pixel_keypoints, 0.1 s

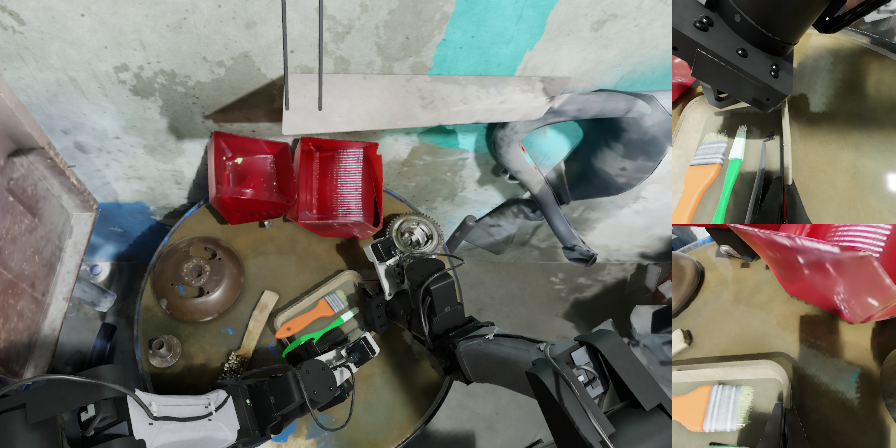R 50 109 875, -57 -23 79, 80 -39 46, 2. L 16 208 820, 56 -25 79, 54 83 -13, 3. Camera 855, 3 -48 -88

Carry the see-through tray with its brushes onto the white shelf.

R576630500525596501533589499 L465745500513696500507683500
